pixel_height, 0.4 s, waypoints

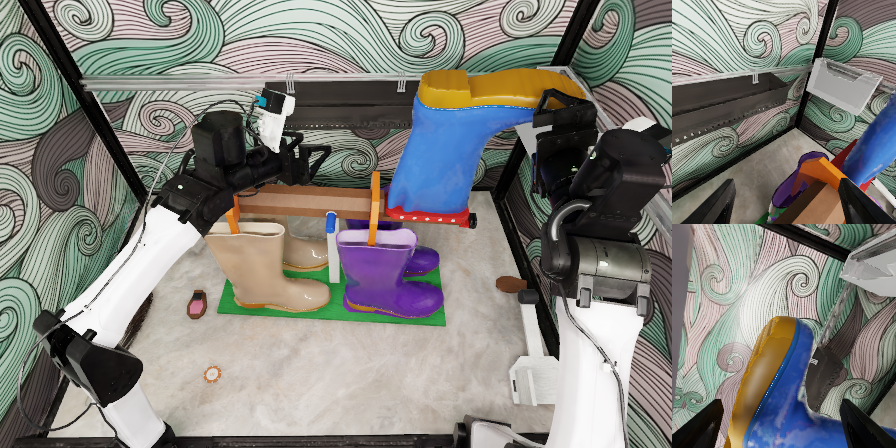R 299 330 461, 11 -3 99, 33 94 -1, 86. L -51 440 557, 72 16 67, 69 -17 -70, 75. Camera 888, -1 77 64, 100 1 0

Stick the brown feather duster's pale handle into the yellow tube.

R549123558500500500501 L241175425475489520495
